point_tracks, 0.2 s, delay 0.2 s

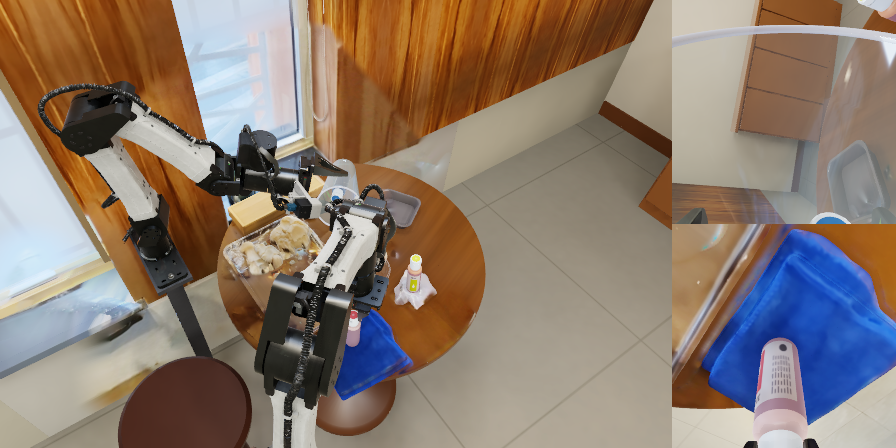R 35 167 947, -2 70 71, 95 24 -22, 21. L 4 -69 1052, 98 15 15, -21 84 50, 76. Camera 944, 0 -65 -76
0: (357.7, 272.7, 0.861)
1: (344.1, 310.2, 0.951)
2: (365.1, 316.4, 0.942)
10: (280.7, 181.1, 1.034)
11: (333.3, 210.6, 1.076)
12: (343.0, 170.0, 1.028)

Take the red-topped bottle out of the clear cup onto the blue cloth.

0: (356.7, 275.1, 0.856)
1: (343.6, 315.2, 0.942)
2: (362.2, 320.8, 0.934)
10: (280.6, 180.9, 1.034)
11: (333.7, 208.3, 1.073)
12: (342.4, 172.0, 1.030)
